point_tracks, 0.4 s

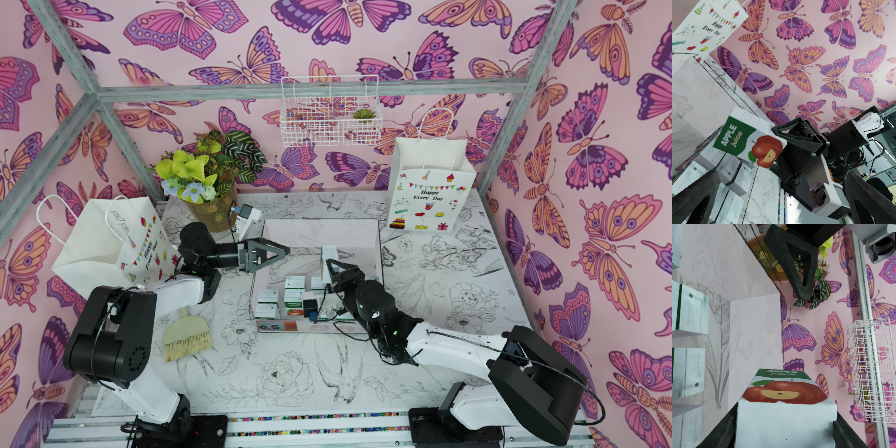R -14 112 830, -55 -50 67, 4 -82 -58, 51. L -123 65 806, 100 -5 1, 1 2 -100, 92. Camera 919, -1 -62 -78
0: (360.5, 304.8, 0.750)
1: (329.7, 282.3, 0.851)
2: (330.6, 260.2, 0.810)
10: (229.9, 255.0, 0.805)
11: (278.8, 254.9, 0.750)
12: (285.6, 250.1, 0.862)

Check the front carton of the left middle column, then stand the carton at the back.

0: (359.6, 299.1, 0.737)
1: (331.8, 268.8, 0.833)
2: (330.6, 252.5, 0.790)
10: (229.8, 259.9, 0.810)
11: (279.2, 241.7, 0.773)
12: (284.8, 269.9, 0.859)
